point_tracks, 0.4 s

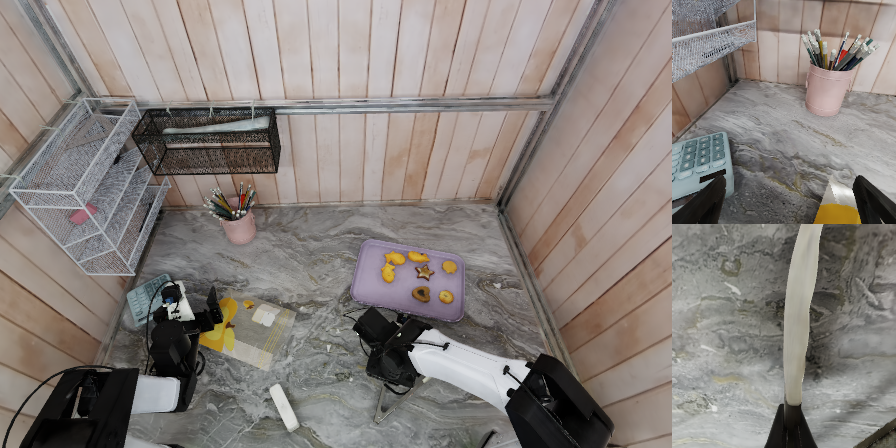R 118 341 826, -2 54 84, 94 29 -16, 5. L -348 176 875, -16 -63 76, 98 -18 6, 93. Camera 894, -2 -64 -77
0: (395.3, 361.2, 0.725)
1: (381.9, 370.3, 0.828)
2: (392.3, 374.1, 0.824)
10: (185.3, 338.9, 0.784)
11: (216.4, 291.7, 0.879)
12: (169.6, 300.5, 0.872)

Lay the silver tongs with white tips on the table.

0: (396.8, 364.9, 0.739)
1: (379.4, 372.6, 0.844)
2: (400.9, 380.5, 0.834)
10: (185.3, 338.9, 0.784)
11: (216.4, 291.6, 0.879)
12: (169.6, 300.5, 0.872)
